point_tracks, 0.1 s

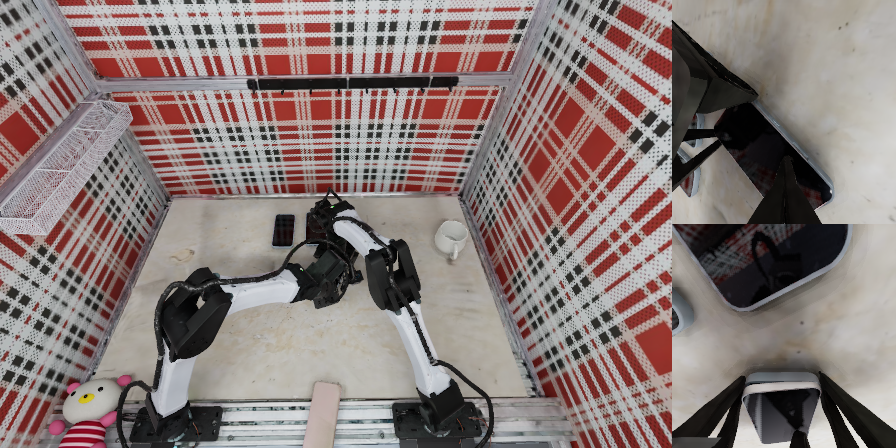R -2 131 1016, -2 64 77, 92 32 -24, 74. L -18 192 950, 23 20 95, 29 92 -26, 0. Camera 881, 0 -64 -77
0: (336.1, 242.6, 0.923)
1: (322.0, 259.6, 1.027)
2: (348.9, 269.8, 1.004)
10: (319.0, 287.3, 0.836)
11: (331.0, 290.9, 0.948)
12: (329.1, 284.5, 0.953)

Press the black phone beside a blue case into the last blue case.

0: (336.4, 242.5, 0.923)
1: (323.5, 259.7, 1.027)
2: (349.1, 269.1, 1.005)
10: (317.4, 289.6, 0.856)
11: (328.0, 291.9, 0.969)
12: (326.0, 285.6, 0.974)
